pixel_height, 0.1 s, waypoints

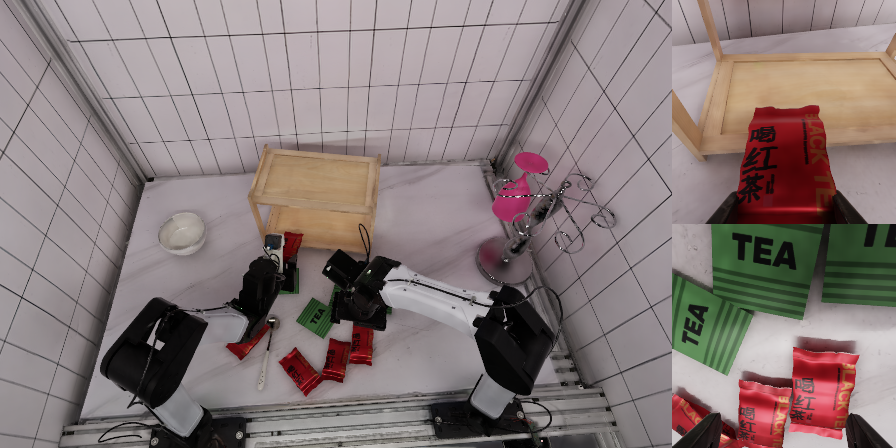R 38 867 315, -14 99 2, 98 14 -12, 74. L -136 862 481, 21 42 88, 98 -5 -21, 49. Camera 948, 0 83 56, 100 1 0

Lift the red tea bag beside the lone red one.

R362330057496493483501 L280260076498496507488
